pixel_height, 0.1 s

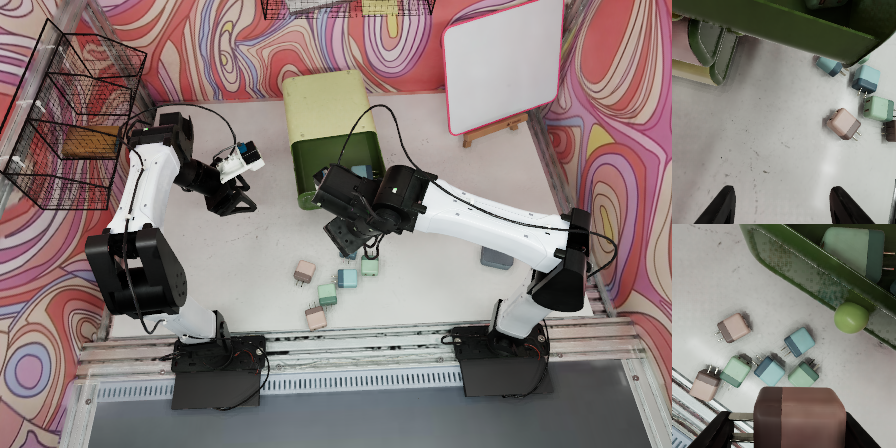R 10 710 372, -23 91 34, 76 -5 65, 61. L -204 745 468, 60 80 11, 35 -14 -92, 58. Camera 933, -2 88 47, 100 2 0

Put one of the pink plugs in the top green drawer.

R355198262506516493485 L248198188500500500501
